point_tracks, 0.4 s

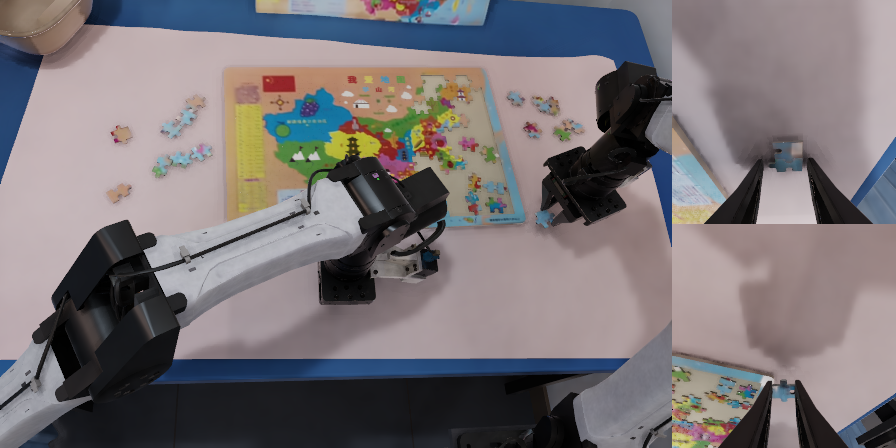R 320 -16 777, -13 43 89, 42 84 -35, 25. L 2 81 722, -13 41 90, 5 91 -41, 46. Camera 700, 12 -41 -90
0: (601.0, 170.1, 0.670)
1: (545.3, 200.3, 0.785)
2: (562.3, 225.6, 0.770)
10: (351.3, 250.9, 0.614)
11: (338.6, 306.9, 0.708)
12: (336.1, 260.3, 0.736)

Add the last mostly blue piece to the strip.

0: (596.7, 169.4, 0.652)
1: (535.7, 208.1, 0.760)
2: (561.6, 216.4, 0.760)
10: (353.1, 240.7, 0.581)
11: (340.9, 302.9, 0.675)
12: (337.9, 249.5, 0.705)
